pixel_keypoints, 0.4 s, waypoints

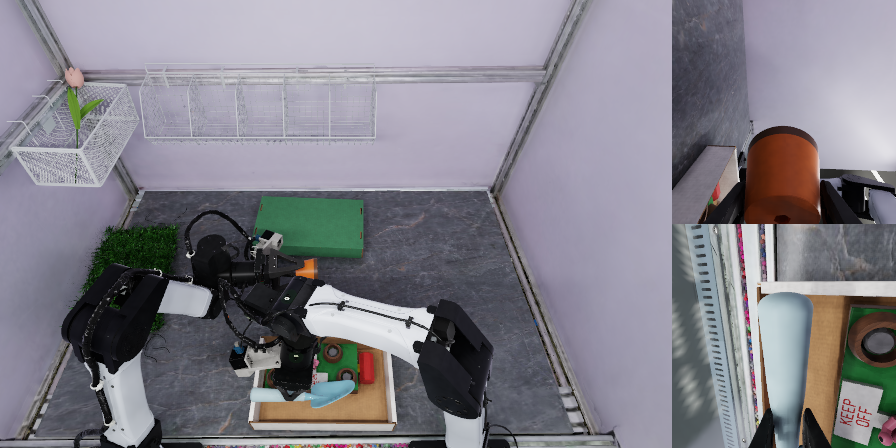R -87 319 725, -17 87 47, 2 -48 88, 19. L -81 105 843, 100 -3 5, 1 -67 -74, 46. Camera 864, 0 -65 -76

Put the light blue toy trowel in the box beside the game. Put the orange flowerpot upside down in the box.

R462689514454768511456751498 L410579503464567505465588496
